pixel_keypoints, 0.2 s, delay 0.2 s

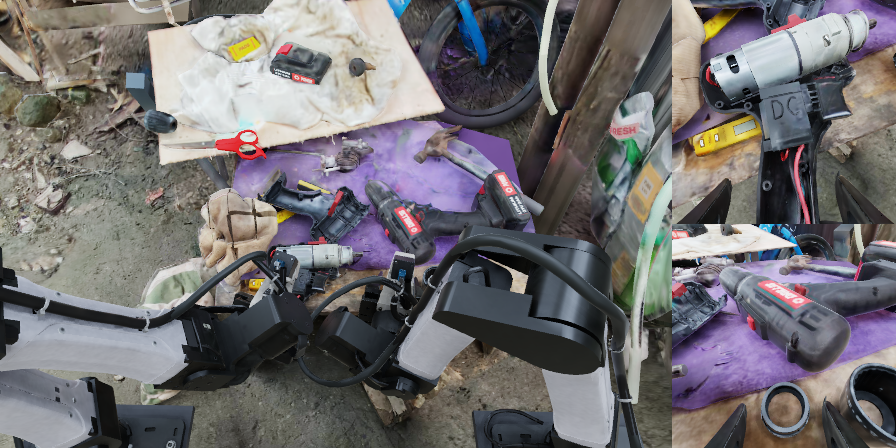R 101 95 803, 21 -59 78, 97 19 -13, 51. L -82 137 753, 23 -13 96, 93 31 -18, 72. Camera 730, 0 -56 -83

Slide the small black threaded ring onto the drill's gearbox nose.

R550667505554584502566587510 L418672500455635508443628491
